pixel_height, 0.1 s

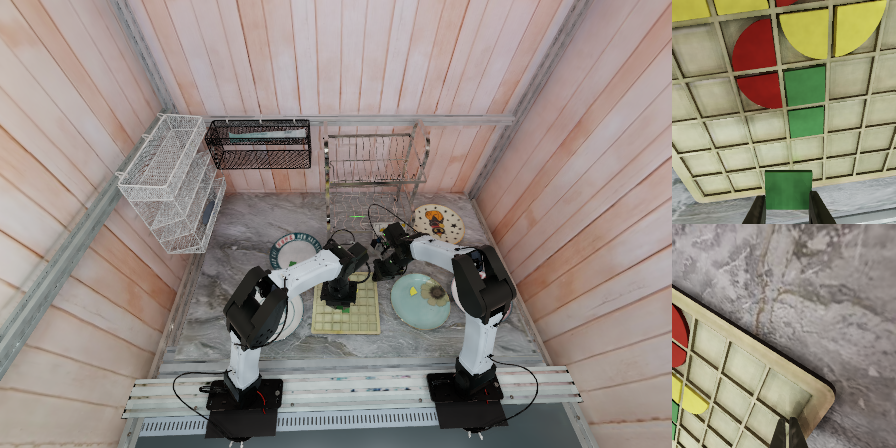R 146 872 447, -45 89 -3, 83 44 34, 2. L 21 828 328, 6 99 -15, 99 -8 -12, 23. Camera 892, 1 78 62, 100 -1 0

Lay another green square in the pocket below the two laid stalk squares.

R379283000496501489499 L347315052495490496489
